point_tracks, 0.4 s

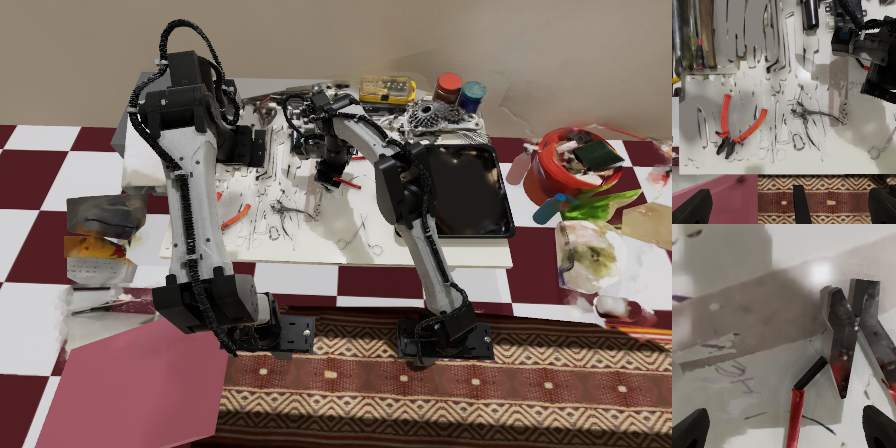R -3 -132 989, -3 43 90, 34 -84 42, 94. L -192 -132 699, 3 3 100, 100 4 -4, 94. Camera 846, -2 -47 -88
0: (336.6, 148.1, 0.881)
1: (327.7, 192.4, 0.965)
2: (342.1, 159.5, 1.013)
10: (212.8, 138.6, 0.579)
11: (265.4, 156.3, 0.697)
12: (206.9, 154.5, 0.701)

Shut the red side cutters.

0: (348.9, 135.5, 0.906)
1: (334.8, 178.8, 0.988)
2: (344.0, 146.3, 1.038)
